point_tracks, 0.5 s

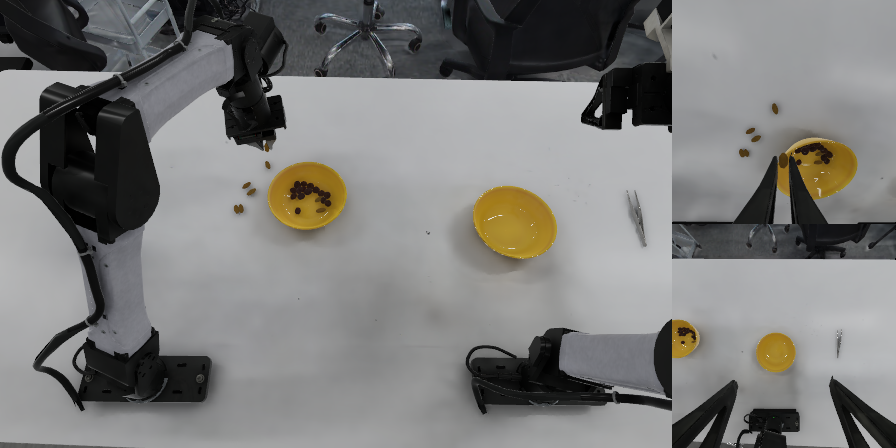R 364 -134 510, 0 -1 100, 100 1 0, 92. L -133 -151 770, 7 36 93, 98 -20 0, 10. Camera 715, -1 -46 -89
0: (717.7, 84.8, 0.390)
1: (583.0, 115.8, 0.510)
2: (672.4, 116.9, 0.510)
10: (248.2, 103.6, 0.659)
11: (273.3, 142.5, 0.770)
12: (257.9, 145.5, 0.770)

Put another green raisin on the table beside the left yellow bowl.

0: (717.9, 84.6, 0.390)
1: (583.0, 115.6, 0.510)
2: (672.6, 116.7, 0.510)
10: (243.9, 113.5, 0.718)
11: (263.6, 151.5, 0.828)
12: (250.3, 156.8, 0.823)
